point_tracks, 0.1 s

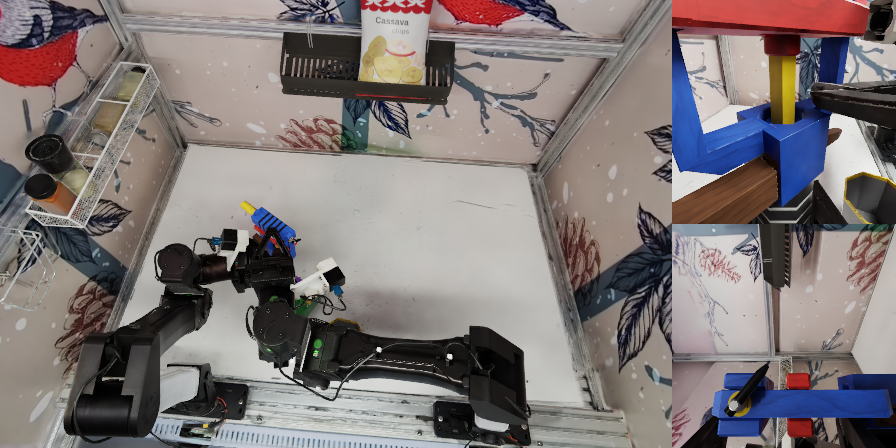R -109 38 671, -12 -85 52, -2 52 85, 68. L -118 70 772, 99 -14 8, 16 84 -52, 32. Camera 935, 1 -53 -85
0: (276.8, 311.1, 0.609)
1: (271.1, 233.1, 0.634)
2: (277.1, 256.6, 0.709)
10: (218.3, 267.2, 0.762)
11: (279.1, 270.1, 0.759)
12: (277.1, 247.5, 0.786)

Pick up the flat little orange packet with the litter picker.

0: (277.5, 310.5, 0.608)
1: (271.8, 232.3, 0.633)
2: (277.5, 255.9, 0.707)
10: (217.9, 266.4, 0.761)
11: (278.2, 261.6, 0.766)
12: (277.3, 252.9, 0.777)
